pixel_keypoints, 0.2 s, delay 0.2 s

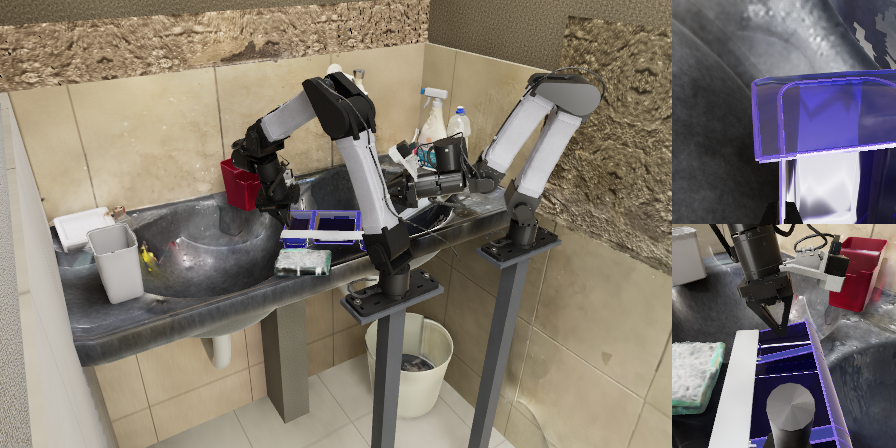R 104 -75 1225, -97 13 22, 14 -47 87, 8. L -125 -6 1289, 19 75 64, 98 -8 -20, 3. Camera 663, 0 -87 -49

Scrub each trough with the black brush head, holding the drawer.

R596459475546482466544476461 L438440500453496501447497500
